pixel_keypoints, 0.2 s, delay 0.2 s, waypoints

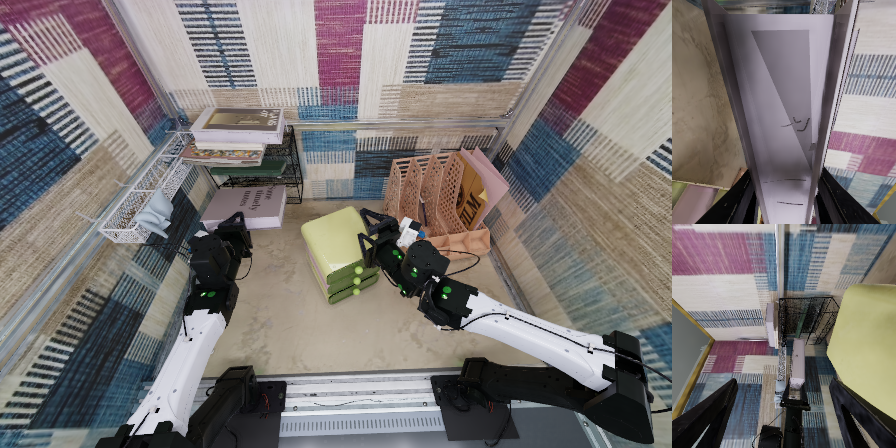R 68 5 576, -51 -66 55, 1 63 77, 93. L -263 -5 655, -4 -69 72, -4 -72 -69, 46. Camera 805, -1 -63 -78

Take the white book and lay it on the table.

R559559505529480504526527511 L396562583406506589411525570
